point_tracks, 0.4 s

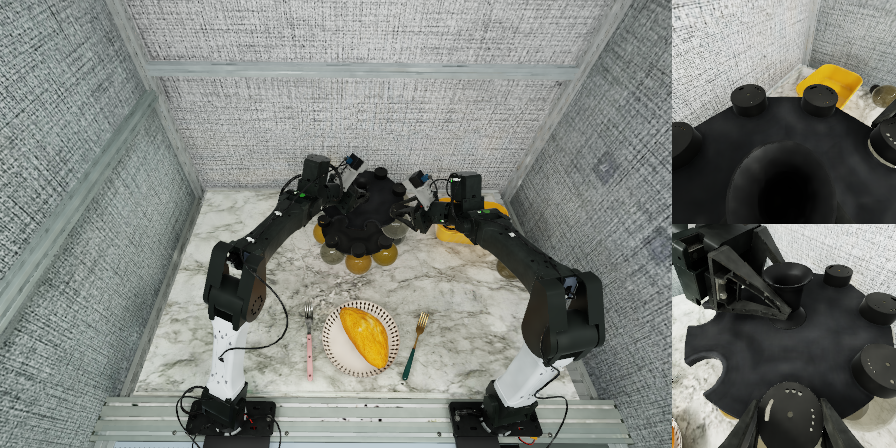R 173 -39 868, -75 -11 65, 56 -63 54, 41. L 72 -92 906, 77 -14 62, 55 63 -54, 37. Camera 888, 0 -63 -77
0: (443.5, 213.2, 0.790)
1: (395.1, 216.4, 0.852)
2: (405.4, 202.8, 0.885)
10: (327.9, 194.7, 0.831)
11: (367.7, 197.3, 0.891)
12: (355.5, 185.5, 0.922)

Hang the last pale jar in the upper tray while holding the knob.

0: (442.1, 213.3, 0.791)
1: (394.2, 216.0, 0.853)
2: (403.2, 203.8, 0.883)
10: (327.9, 194.7, 0.831)
11: (367.1, 196.7, 0.892)
12: (356.1, 186.0, 0.920)
